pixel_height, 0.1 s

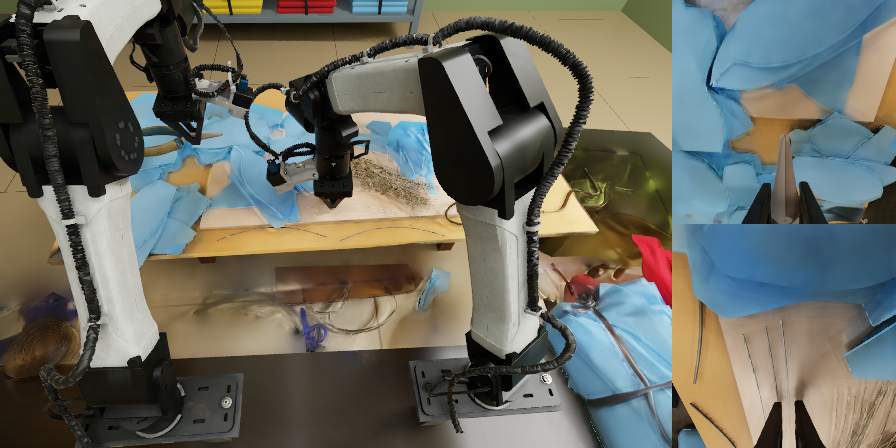R 8 521 421, 1 100 0, -4 0 100, 9. L -240 422 488, 0 100 -2, 12 -2 -99, 18. Camera 548, 3 82 58, 100 -3 0

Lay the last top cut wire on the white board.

R332193054500502500506 L195135126500500500482
